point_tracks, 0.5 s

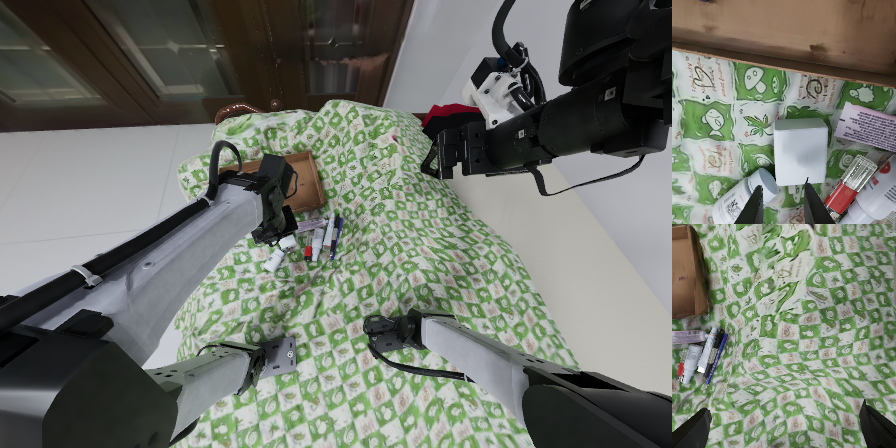R 200 -103 326, -14 -6 99, 98 -11 14, 92. L -158 25 511, -16 28 95, 90 -36 26, 23. Camera 568, 7 -40 -91
0: (532.7, 137.5, 0.208)
1: (421.6, 167.2, 0.319)
2: (479.7, 162.6, 0.334)
10: (270.2, 220.0, 0.397)
11: (285.5, 230.4, 0.516)
12: (269.9, 236.3, 0.505)

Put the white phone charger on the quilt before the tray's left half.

0: (532.9, 137.4, 0.208)
1: (421.7, 167.1, 0.319)
2: (479.7, 162.5, 0.334)
10: (275.3, 224.2, 0.409)
11: (288.9, 231.8, 0.529)
12: (274.1, 238.3, 0.518)
